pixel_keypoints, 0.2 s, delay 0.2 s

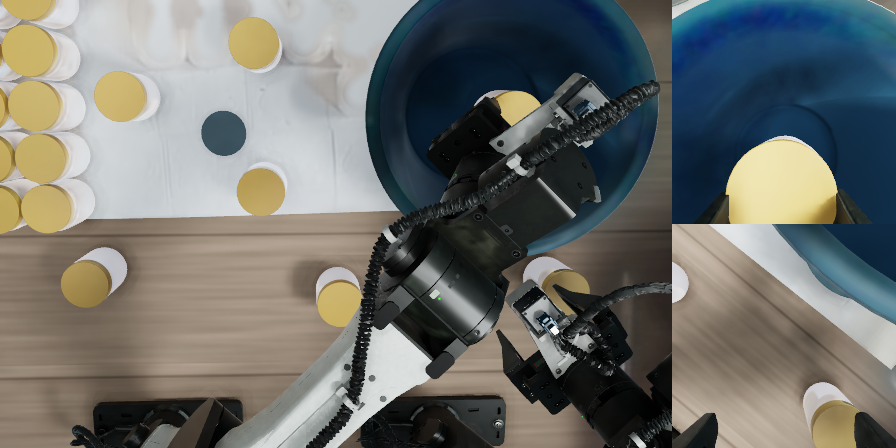R 215 101 720, -31 -49 81, 77 -64 -9, 74. L 167 -92 637, 38 -57 72, 72 67 15, 54. Camera 855, 3 18 -98

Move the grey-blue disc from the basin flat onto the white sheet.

R765753500664676500728600500 L639433597681381589641319593
